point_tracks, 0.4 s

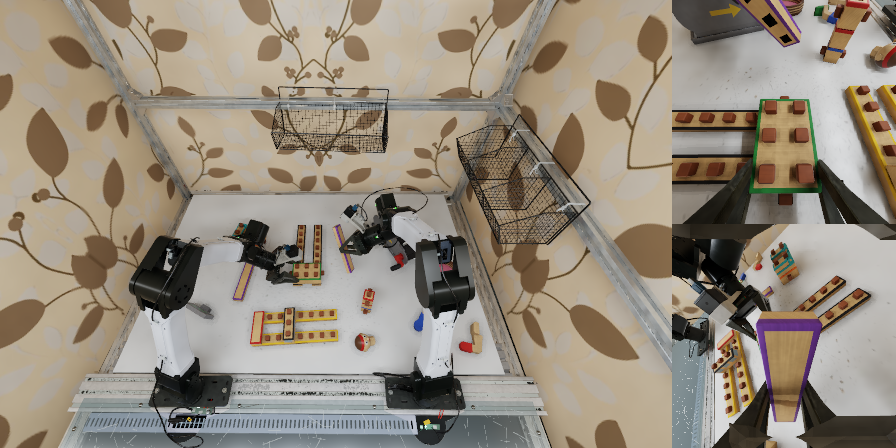R 28 75 890, -80 36 48, 39 -30 87, 31. L -133 158 926, 78 39 49, 0 77 -63, 63. Camera 867, 0 -63 -78
0: (377.4, 234.6, 0.833)
1: (341.9, 250.4, 0.868)
2: (347.6, 244.4, 0.912)
10: (263.6, 259.2, 0.868)
11: (295.0, 282.5, 0.900)
12: (297.2, 260.5, 0.953)

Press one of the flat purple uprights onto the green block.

0: (380.9, 244.0, 0.824)
1: (341.7, 253.3, 0.840)
2: (341.9, 246.9, 0.859)
10: (263.8, 259.8, 0.869)
11: (295.2, 279.6, 0.911)
12: (296.7, 264.1, 0.948)
